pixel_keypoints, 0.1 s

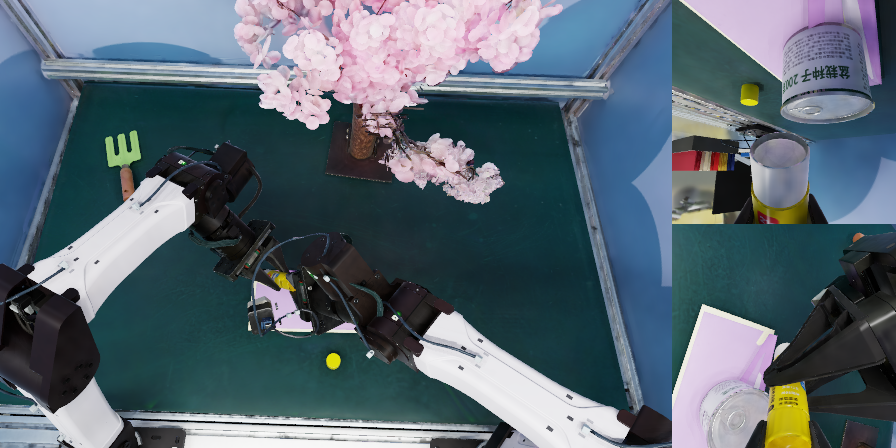R -63 92 694, -59 -4 81, -18 -97 -18, 23. L -92 88 730, 58 64 50, 53 -77 36, 24. Camera 843, 2 -41 -91

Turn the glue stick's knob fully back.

R507609500462604499458574502 L392512501446576493440590505
